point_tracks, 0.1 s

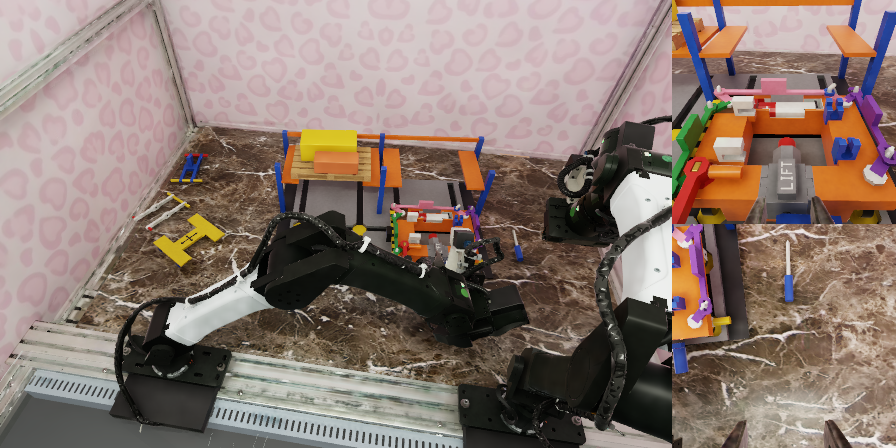R 386 21 711, 7 31 95, 99 11 -11, 42. L 216 66 819, 7 -55 83, 100 5 -4, 25. Camera 746, 0 -67 -74
0: (596.8, 212.9, 0.598)
1: (541.3, 234.3, 0.715)
2: (578.7, 238.5, 0.708)
10: (455.2, 299.8, 0.719)
11: (456.2, 257.7, 0.818)
12: (433.1, 256.5, 0.820)

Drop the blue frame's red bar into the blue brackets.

0: (596.7, 212.7, 0.598)
1: (541.0, 234.2, 0.715)
2: (579.1, 238.4, 0.708)
10: (454.5, 300.1, 0.721)
11: (455.4, 258.3, 0.820)
12: (432.3, 257.0, 0.822)
